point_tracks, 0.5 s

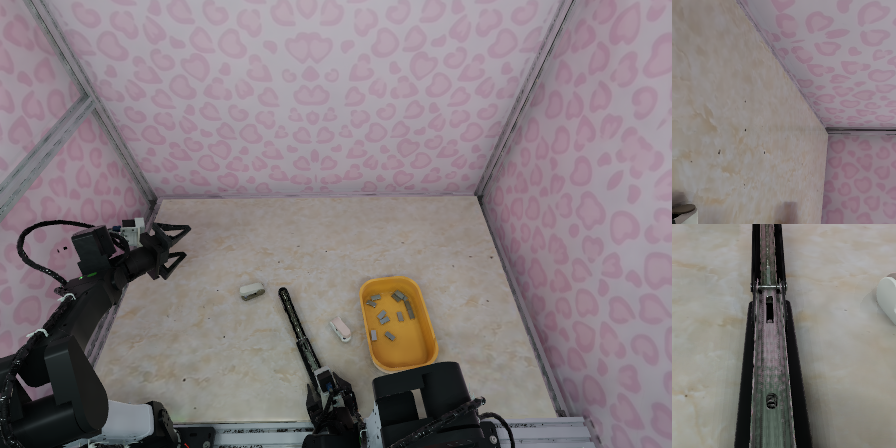R -32 379 827, -37 -40 84, 91 -32 25, 63. L -370 45 839, 56 -34 75, 38 -70 -61, 93. Camera 890, 0 -64 -77
0: (341.9, 428.0, 0.726)
1: (306.3, 390.7, 0.816)
2: (338.6, 375.7, 0.837)
10: (133.0, 263.9, 0.748)
11: (185.8, 226.5, 0.804)
12: (180.2, 257.6, 0.873)

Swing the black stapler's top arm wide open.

0: (344.6, 438.1, 0.692)
1: (307.5, 397.2, 0.783)
2: (341.4, 381.6, 0.803)
10: (132.9, 263.8, 0.748)
11: (185.7, 226.3, 0.804)
12: (180.1, 257.6, 0.873)
